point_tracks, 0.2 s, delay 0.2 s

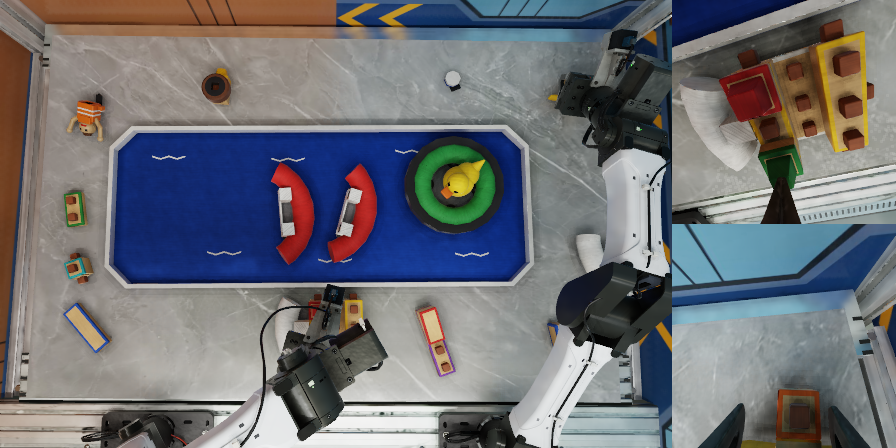R 457 -266 845, 7 -62 78, 99 12 1, 57. L -30 211 750, 0 10 100, 96 27 -3, 0. Camera 860, 1 -10 -100
0: (604.8, 109.0, 0.752)
1: (559.2, 79.4, 0.845)
2: (599.9, 84.6, 0.846)
10: (314.2, 366.4, 0.631)
11: (323.6, 352.3, 0.750)
12: (312.1, 349.0, 0.751)

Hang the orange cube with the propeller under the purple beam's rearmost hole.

0: (604.6, 108.7, 0.765)
1: (560.9, 80.1, 0.860)
2: (601.2, 85.6, 0.859)
